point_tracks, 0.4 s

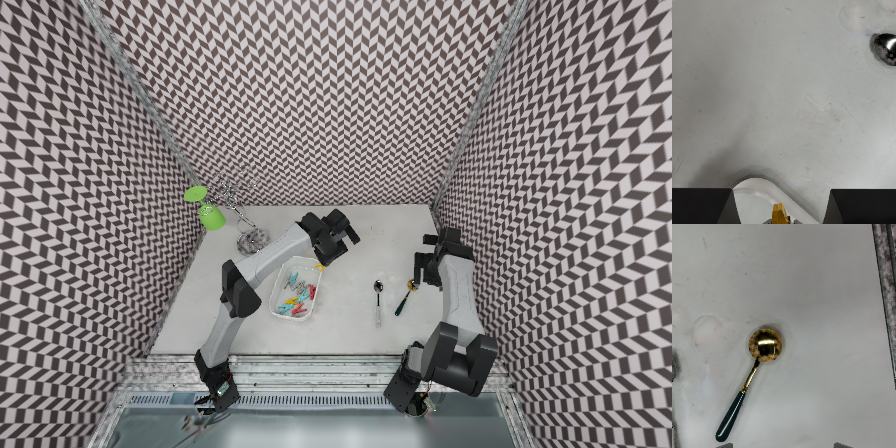R 311 213 785, 9 39 91, 98 11 -15, 74. L -39 141 850, 24 44 87, 49 71 -50, 14. Camera 881, -2 -64 -77
0: (439.9, 281.6, 0.675)
1: (414.3, 285.5, 0.792)
2: (443.5, 289.8, 0.778)
10: (314.9, 251.8, 0.746)
11: (327.5, 266.8, 0.841)
12: (323.1, 259.3, 0.858)

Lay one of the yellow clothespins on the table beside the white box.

0: (440.0, 281.5, 0.675)
1: (414.3, 285.4, 0.792)
2: (443.5, 289.7, 0.778)
10: (328.7, 257.5, 0.774)
11: (337.8, 266.7, 0.879)
12: (333.7, 263.7, 0.887)
